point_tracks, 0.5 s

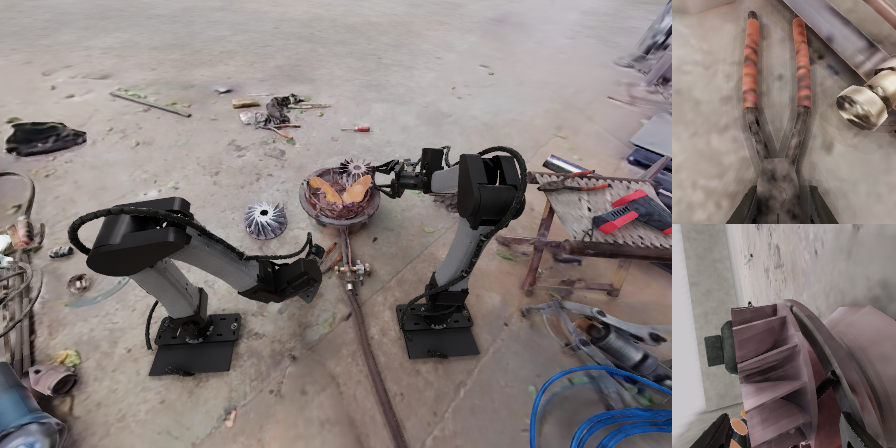R 138 -154 885, -85 -16 50, 23 75 62, 69. L -65 163 781, 37 5 93, 82 46 -35, 32. Camera 715, 3 -65 -76
0: (412.3, 180.9, 0.824)
1: (375.0, 166.5, 0.857)
2: (378.6, 189.1, 0.913)
10: (293.1, 285.4, 0.670)
11: (321.2, 283.6, 0.772)
12: (307.4, 274.2, 0.791)

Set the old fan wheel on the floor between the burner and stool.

0: (402.8, 179.7, 0.833)
1: (366.3, 165.3, 0.865)
2: (370.1, 187.7, 0.920)
10: (293.2, 285.1, 0.673)
11: (318.0, 280.7, 0.779)
12: (309.7, 275.2, 0.790)
